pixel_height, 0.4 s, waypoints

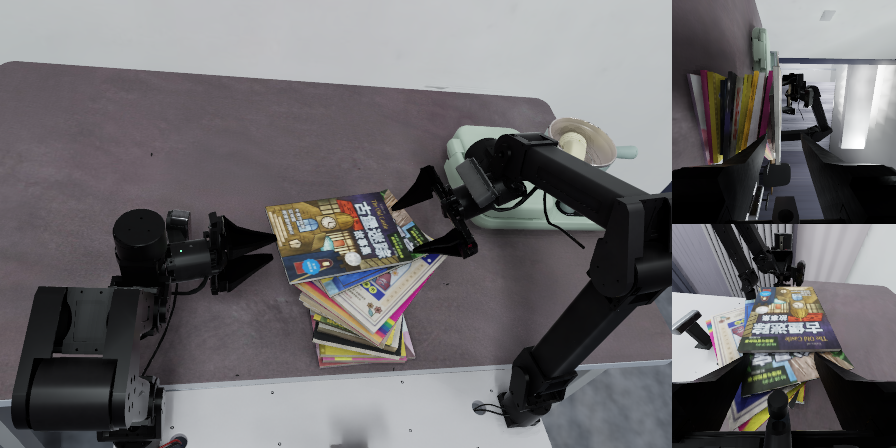R 241 660 546, -85 45 -28, -31 0 95, 87. L 14 655 468, 95 0 31, 0 -100 2, 45. Camera 839, 14 77 62, 98 -18 0

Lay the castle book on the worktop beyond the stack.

R408228178500500498501 L292240183500499500456
